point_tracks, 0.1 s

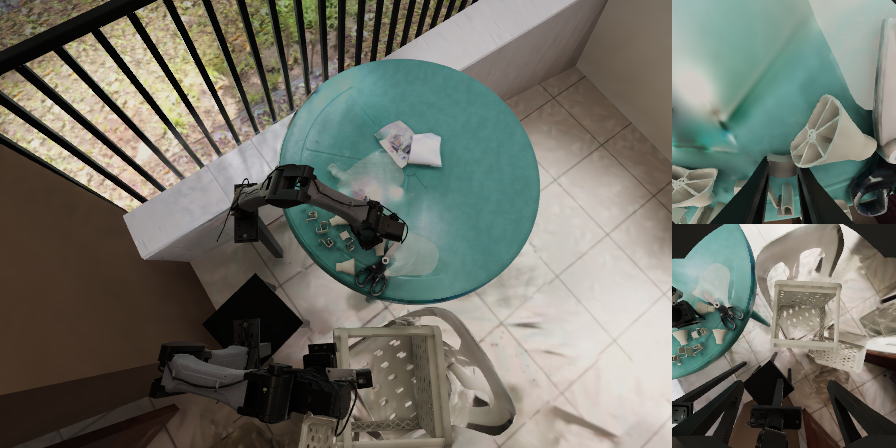R 2 337 804, 44 19 88, 10 96 -26, 92. L 95 51 1199, 0 28 96, 49 84 -24, 28. Camera 1180, 0 -28 -96
0: (310.0, 384.0, 0.699)
1: (334.3, 347.0, 0.818)
2: (339.3, 400.0, 0.790)
10: (367.4, 229.7, 1.084)
11: (367.9, 245.2, 1.193)
12: (360.7, 233.1, 1.205)

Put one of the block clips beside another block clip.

10: (367.7, 228.5, 1.070)
11: (365.8, 240.4, 1.184)
12: (362.7, 235.3, 1.188)
